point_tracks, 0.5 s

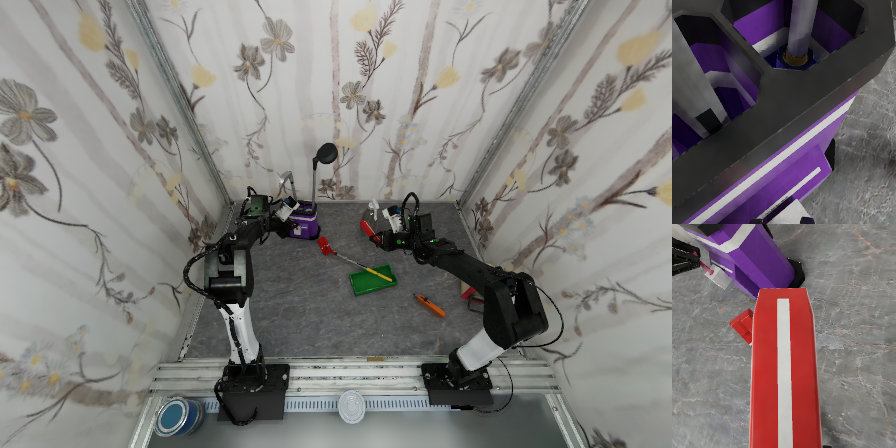R 139 50 883, -72 -5 69, 69 -9 72, 27. L -169 -1 994, 56 0 83, 67 59 -46, 15. Camera 897, 1 -63 -78
0: (406.0, 241.2, 0.801)
1: (371.2, 238.8, 0.866)
2: (378.8, 237.1, 0.900)
10: (270.6, 223.7, 0.895)
11: (296.6, 226.4, 0.986)
12: (291.4, 221.2, 1.002)

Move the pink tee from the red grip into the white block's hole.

0: (406.0, 241.3, 0.801)
1: (373.4, 238.3, 0.876)
2: (376.7, 237.6, 0.890)
10: (270.8, 224.1, 0.896)
11: (297.8, 228.0, 0.983)
12: (290.5, 220.8, 1.006)
